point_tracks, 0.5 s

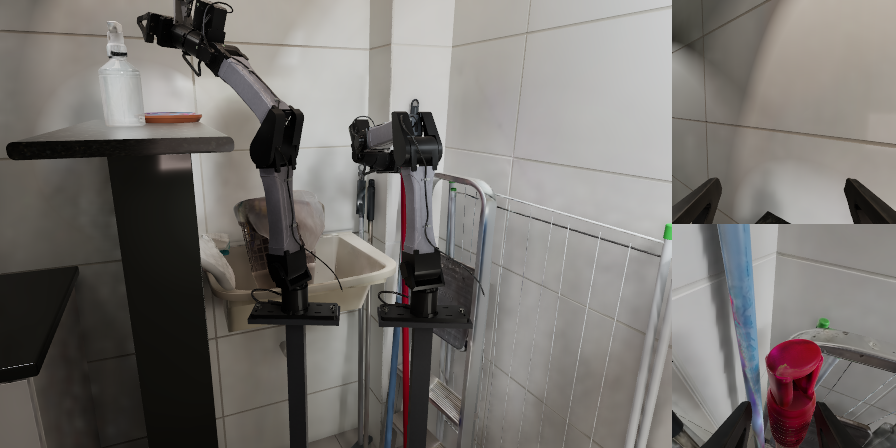R 207 -182 1398, 74 11 67, 66 8 -75, 46. L -444 -500 1106, -76 -50 42, 57 -21 79, 92. Camera 476, 0 -97 -26
0: (375.6, 158.7, 1.318)
1: (393.4, 166.6, 1.423)
2: (409.4, 166.3, 1.374)
10: (188.4, 39.8, 1.056)
11: (177.7, 27.5, 1.150)
12: (137.9, 20.7, 1.061)

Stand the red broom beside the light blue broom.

0: (375.7, 158.2, 1.317)
1: (390.4, 166.0, 1.432)
2: (412.9, 165.7, 1.363)
10: (188.4, 39.8, 1.056)
11: (177.7, 27.6, 1.150)
12: (137.8, 20.7, 1.061)
